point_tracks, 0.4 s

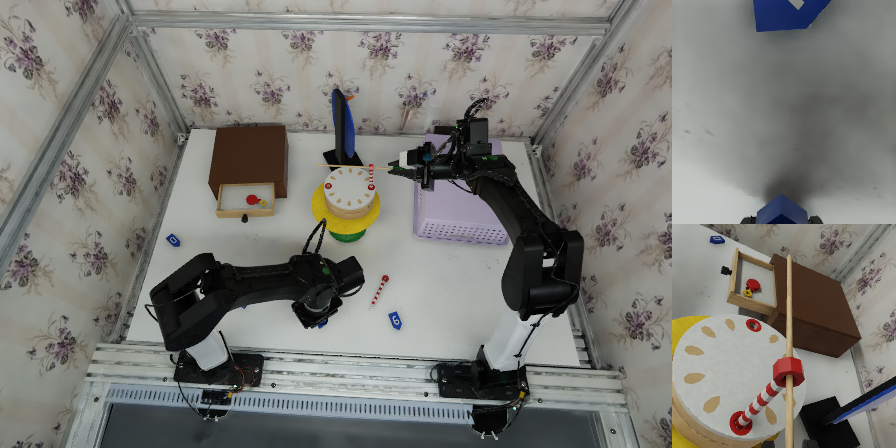R 135 -129 890, -91 -3 41, 5 -100 4, 11. L -46 226 936, -3 52 86, 82 -48 32, 21. Camera 950, -1 -50 -86
0: (447.2, 166.9, 0.840)
1: (393.7, 175.0, 0.889)
2: (394.3, 161.7, 0.890)
10: (316.8, 299.2, 0.834)
11: (324.3, 311.6, 0.943)
12: (310.2, 320.9, 0.930)

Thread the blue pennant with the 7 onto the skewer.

0: (446.2, 170.8, 0.852)
1: (392.6, 173.8, 0.893)
2: (393.3, 165.3, 0.894)
10: (313.5, 284.1, 0.787)
11: (328.8, 282.4, 0.904)
12: (314.9, 286.5, 0.906)
